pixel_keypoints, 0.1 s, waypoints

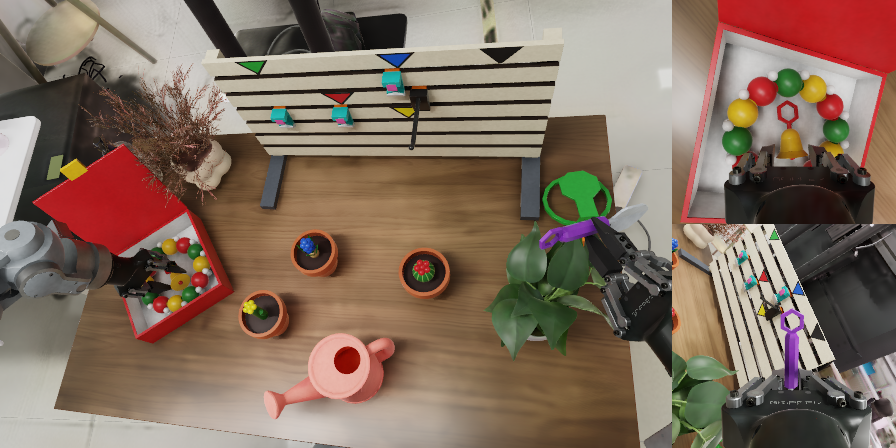R 282 8 547, -24 -71 66, 17 -70 -70, 16. L -314 106 973, 43 19 88, 64 -76 -15, 41. Camera 857, -26 -38 -89

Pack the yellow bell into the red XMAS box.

R829648501751520490760501510 L292571500351563499331600500
